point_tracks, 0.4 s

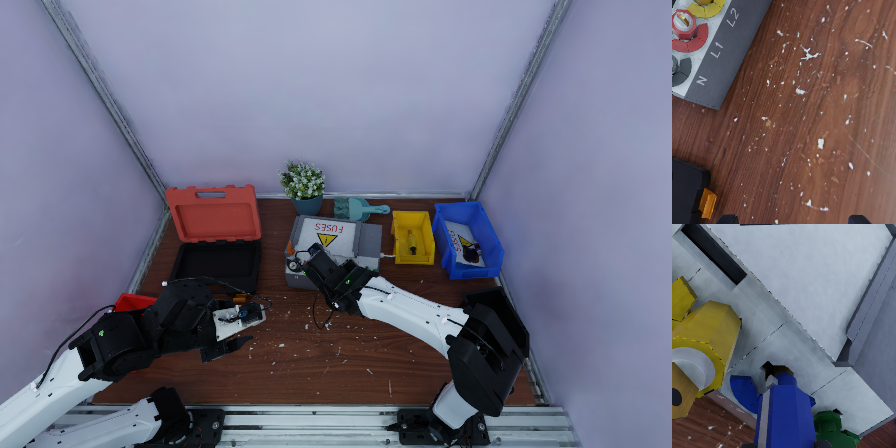R 30 128 833, 12 -11 99, 74 -66 -17, 26. L -192 214 666, 50 17 85, 30 88 -36, 48. Camera 877, -1 -64 -77
0: (342.8, 287.2, 0.714)
1: (341.0, 278.7, 0.836)
2: (354.0, 267.6, 0.829)
10: (193.6, 332.9, 0.564)
11: (247.6, 342.8, 0.653)
12: (241.1, 310.1, 0.678)

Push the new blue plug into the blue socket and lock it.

0: (342.6, 286.9, 0.719)
1: (342.3, 277.4, 0.840)
2: (351.9, 269.2, 0.835)
10: (193.6, 332.9, 0.564)
11: (247.6, 342.9, 0.653)
12: (241.0, 310.0, 0.678)
